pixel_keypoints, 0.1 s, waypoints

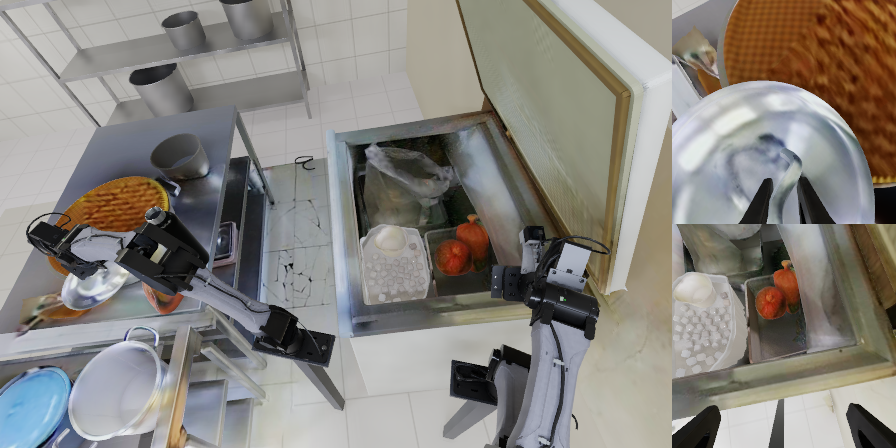R 394 113 745, 18 -6 98, 98 2 -18, 92. L -675 102 966, -43 18 89, 54 -73 41, 19. Camera 1243, -14 -59 -80

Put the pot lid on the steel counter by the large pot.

R703599500653576500709580500 L247521499252524487245532494
